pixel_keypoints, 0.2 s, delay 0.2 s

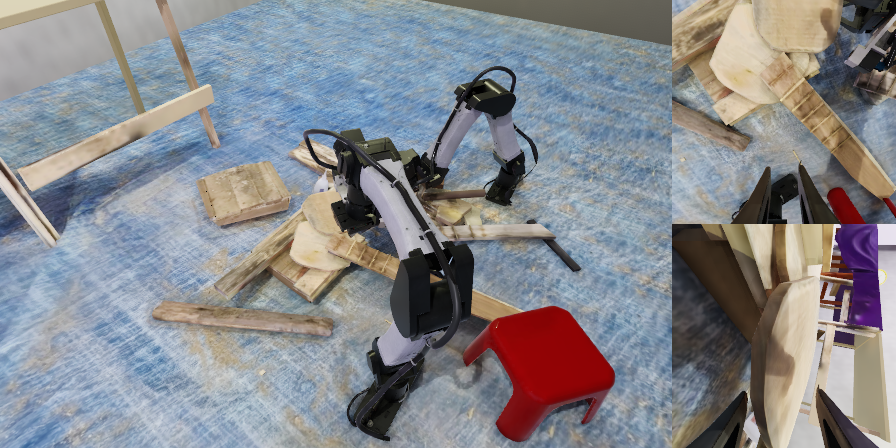R 47 -50 1137, -92 40 1, -26 -57 -78, 55. L 43 14 857, -4 49 87, 92 -31 22, 21. Camera 844, 0 -71 -70

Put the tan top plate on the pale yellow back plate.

R552452505517491508510465502 L506438507512471514492476518
